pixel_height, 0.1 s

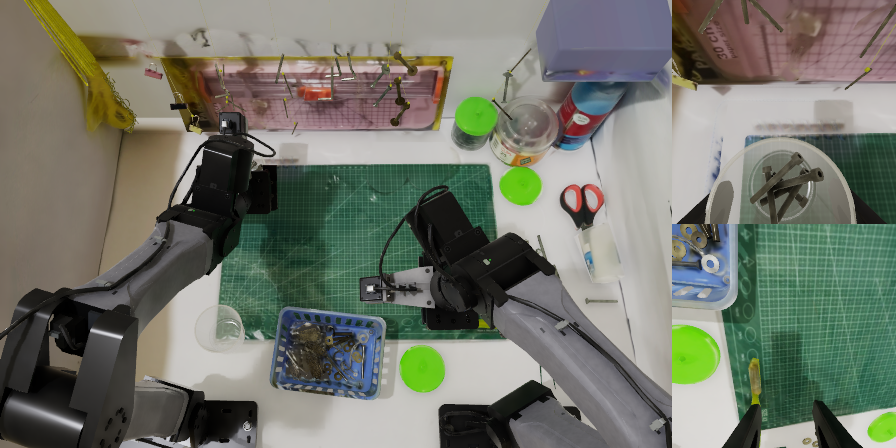R 119 771 184, -9 98 16, -2 -16 99, 40. L -164 792 382, 1 73 68, 100 0 -2, 69. Camera 861, -2 94 35, 100 3 0

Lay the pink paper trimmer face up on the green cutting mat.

R435293090500500500501 L243175083500500500494
